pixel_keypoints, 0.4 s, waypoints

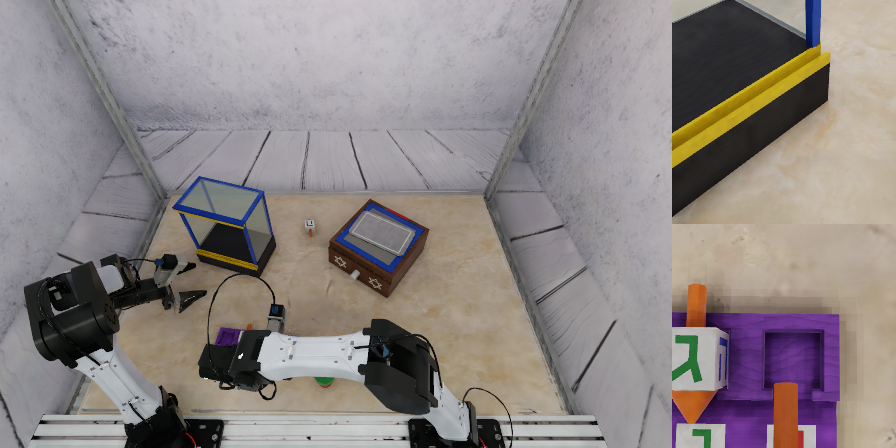R -131 295 799, 6 17 98, 99 8 -7, 30. L -371 148 929, 79 -13 60, 51 69 -52, 91. Camera 879, 0 -65 -76

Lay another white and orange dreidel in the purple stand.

R437691560440674551458677552 L312599500368610498355557502
